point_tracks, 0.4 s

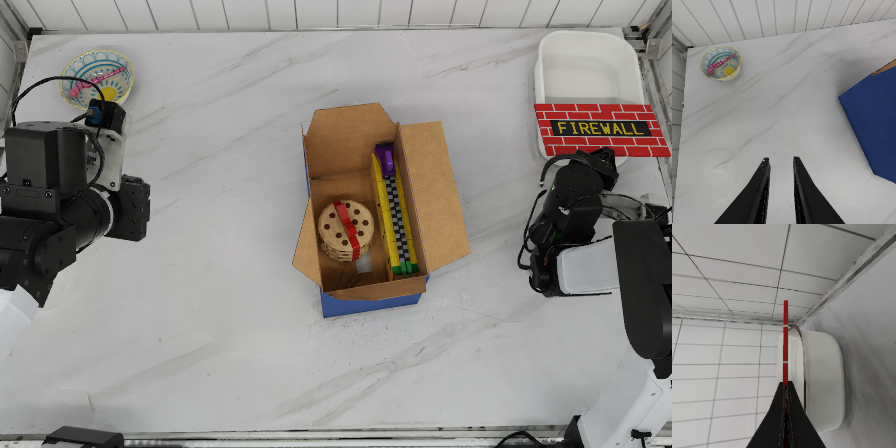R 403 -102 870, 62 -64 46, 0 58 81, 4. L -252 -41 725, 11 -26 96, 99 15 -7, 25. Camera 846, 0 -40 -91
0: (571.3, 205.8, 0.815)
1: (609.2, 150.1, 0.860)
2: (603.1, 161.1, 0.879)
10: (82.3, 214.8, 0.610)
11: (150.6, 193.5, 0.723)
12: (116.2, 188.2, 0.726)

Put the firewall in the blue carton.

0: (571.5, 206.5, 0.813)
1: (608.4, 152.3, 0.861)
2: (603.5, 161.5, 0.877)
10: (82.3, 215.0, 0.610)
11: (150.9, 193.6, 0.723)
12: (115.8, 188.2, 0.727)
